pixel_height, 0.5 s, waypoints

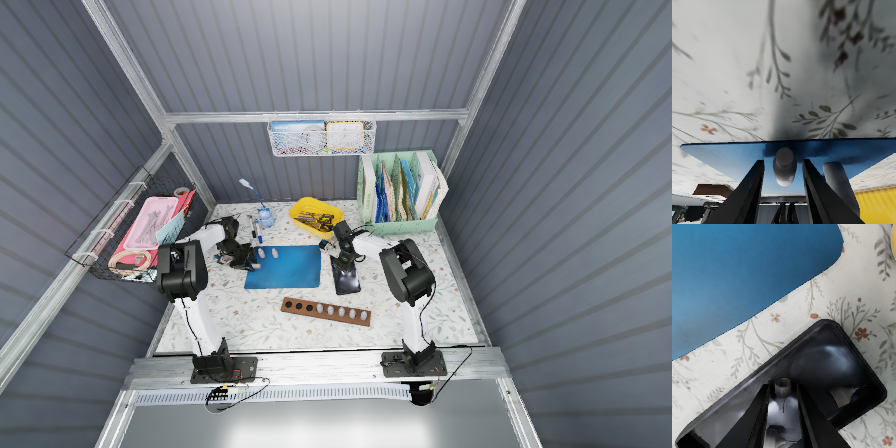R 5 874 493, -26 96 15, 50 0 87, 27. L -357 871 493, 31 95 -2, 4 1 100, 41. Camera 892, -1 77 63, 100 1 0

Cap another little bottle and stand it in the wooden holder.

R340265017499500500482 L253266021501500500474
